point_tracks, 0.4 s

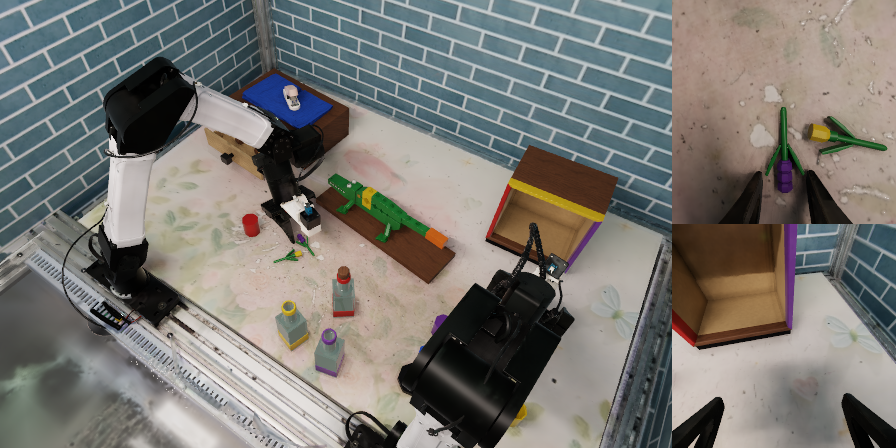R 356 127 835, 61 -23 76, 73 54 -42, 94. L -79 22 1006, 24 84 48, -83 43 -34, 35. Camera 817, 0 -62 -78
0: (513.9, 321.5, 0.744)
1: (507.2, 276.7, 0.859)
2: (565.0, 315.1, 0.811)
10: (282.6, 184.8, 0.949)
11: (288.0, 239.7, 0.997)
12: (310.2, 228.3, 1.016)

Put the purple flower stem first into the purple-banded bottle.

0: (513.9, 321.4, 0.743)
1: (507.3, 276.6, 0.858)
2: (565.1, 315.0, 0.811)
10: (282.0, 185.2, 0.949)
11: (293.6, 236.8, 1.003)
12: (303.5, 231.7, 1.011)
